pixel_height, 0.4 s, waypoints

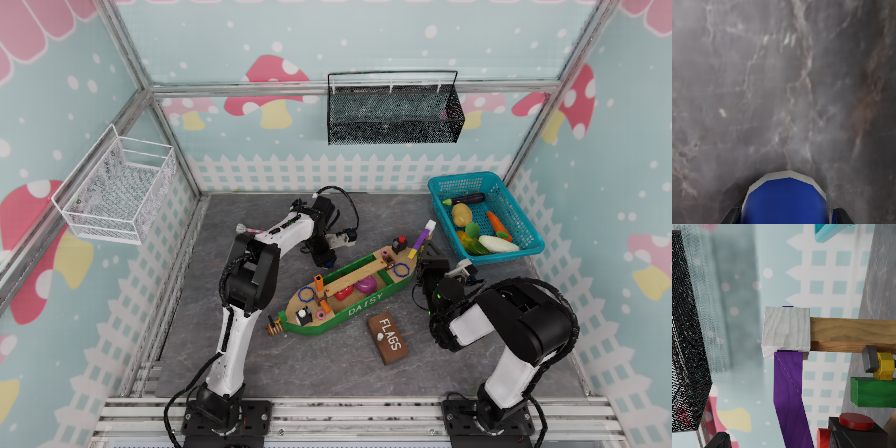R 250 733 501, -1 -1 100, 1 100 1, 45. L -29 862 549, 23 97 8, 34 0 -94, 40. Camera 886, 0 78 63, 100 0 0

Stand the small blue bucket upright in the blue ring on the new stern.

R436236218505473508516 L331251078502500482460
